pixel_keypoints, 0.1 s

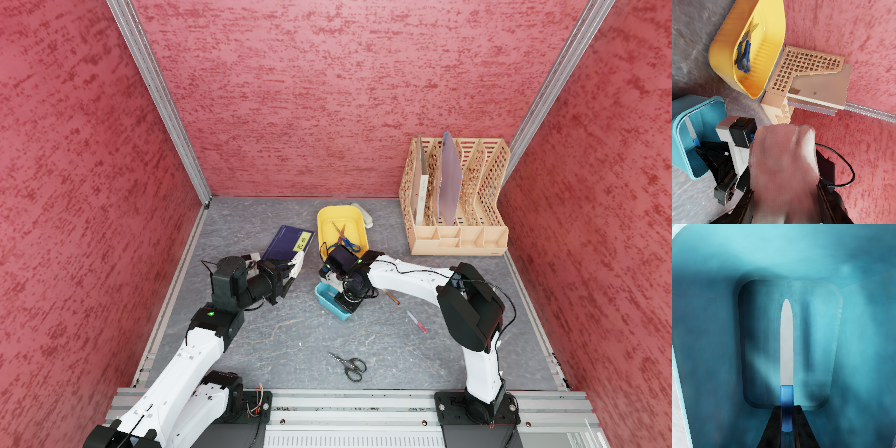R 35 236 899, -16 55 82, 60 -61 52, 7. L -110 116 772, 67 -31 68, 10 -87 -49, 37. Camera 885, 2 -64 -77

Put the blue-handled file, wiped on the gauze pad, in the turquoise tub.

R520595500508624497515610503 L418598500458562512457572488
